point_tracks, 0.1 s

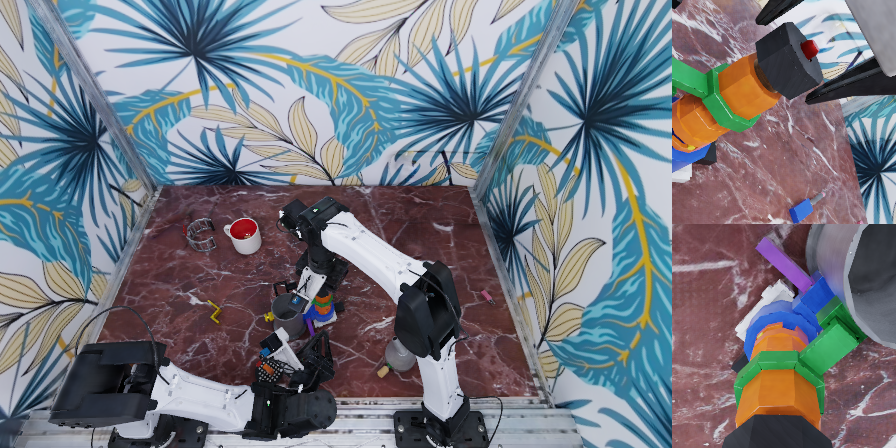R -32 145 806, -2 64 77, -88 -38 29, 57. L -33 248 745, 27 -61 74, 59 -51 -63, 23. Camera 883, 1 -62 -78
0: (321.9, 256.4, 0.714)
1: (336.7, 292.2, 0.795)
2: (308.5, 278.2, 0.817)
10: (302.1, 391.0, 0.655)
11: (326.3, 334.3, 0.731)
12: (315.3, 340.2, 0.758)

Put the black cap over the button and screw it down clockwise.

0: (322.9, 256.5, 0.710)
1: (337.0, 292.3, 0.792)
2: (308.3, 277.8, 0.813)
10: (302.0, 390.9, 0.655)
11: (326.3, 334.1, 0.731)
12: (315.1, 340.1, 0.758)
